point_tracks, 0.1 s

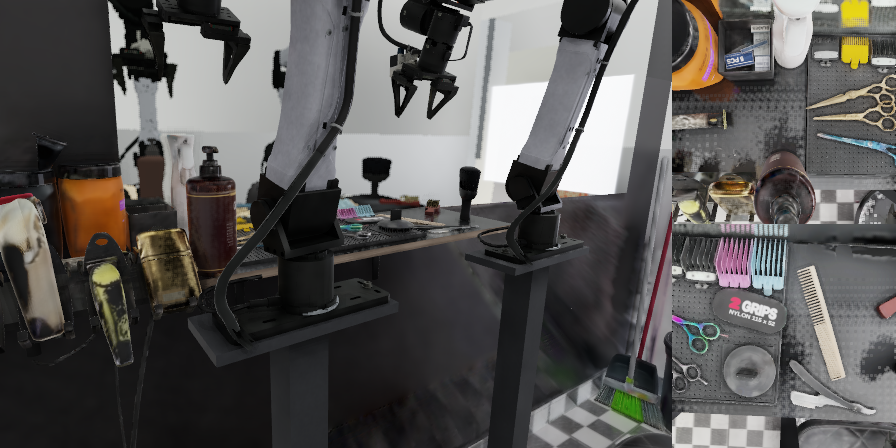R 169 -239 890, -24 82 52, 82 -11 56, 91. L -212 -228 628, -26 76 59, 85 -11 52, 92. Camera 220, 1 -98 -22
0: (436.0, 53.3, 0.828)
1: (396.0, 110.6, 0.859)
2: (433.5, 112.6, 0.921)
10: (200.0, -16.4, 0.557)
11: (230.7, 74.7, 0.657)
12: (154.4, 68.9, 0.599)

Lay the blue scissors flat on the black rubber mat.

0: (438.8, 48.0, 0.825)
1: (397.7, 105.2, 0.862)
2: (436.5, 107.0, 0.921)
10: (200.0, -16.3, 0.557)
11: (230.8, 74.7, 0.657)
12: (154.4, 69.0, 0.599)
